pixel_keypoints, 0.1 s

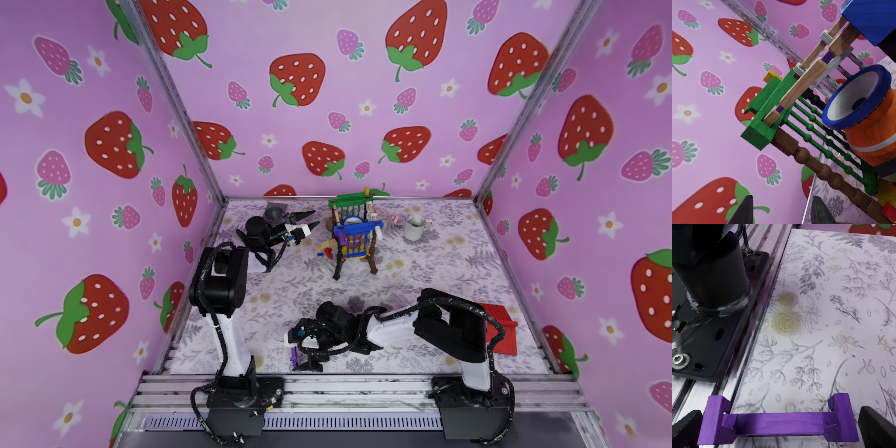R -115 362 777, -84 46 28, -20 -75 63, 94. L -72 -19 878, 89 -41 20, 35 89 29, 34. Camera 882, -1 -64 -77

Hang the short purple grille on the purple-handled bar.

R495667500461709517459669485 L443515500482504501474478498
